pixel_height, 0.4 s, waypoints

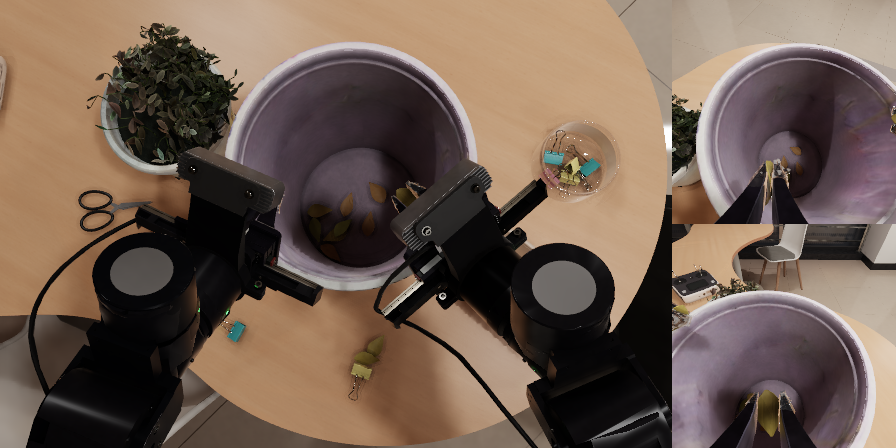R 23 552 98, -59 43 68, 76 2 65, 16. L -106 546 100, 35 59 72, 91 -3 -42, 4. Camera 857, -8 99 14, 100 8 0

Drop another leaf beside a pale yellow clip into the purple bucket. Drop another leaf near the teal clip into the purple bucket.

R407186303505499504523 L282188308505506500533
